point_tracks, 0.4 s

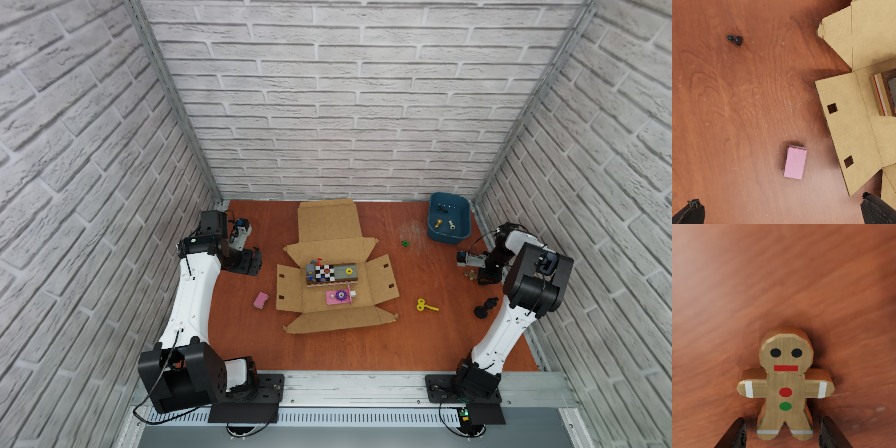R 532 196 989, 0 63 78, 40 -71 58, 44. L -270 116 804, 6 26 96, 98 14 -10, 85. Camera 901, 1 -63 -78
0: (496.8, 260.3, 0.896)
1: (480.9, 285.0, 0.971)
2: (482.5, 270.5, 1.008)
10: (226.7, 257.4, 0.688)
11: (261.8, 265.7, 0.799)
12: (228.2, 260.2, 0.809)

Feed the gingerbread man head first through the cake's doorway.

0: (496.8, 260.2, 0.897)
1: (481.1, 283.7, 0.974)
2: (482.4, 271.5, 1.005)
10: (226.8, 257.4, 0.688)
11: (261.8, 265.7, 0.799)
12: (228.2, 260.2, 0.809)
